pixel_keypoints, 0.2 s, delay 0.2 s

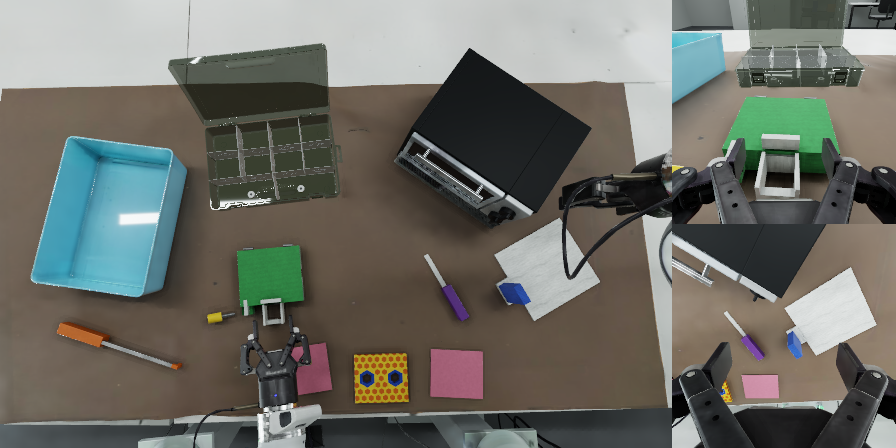R 395 -27 573, -4 15 99, 100 8 3, 87. L -133 205 779, -15 -90 42, 99 -14 5, 70. Camera 877, 1 -14 -99

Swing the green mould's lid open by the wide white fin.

L441732502457637498418645497
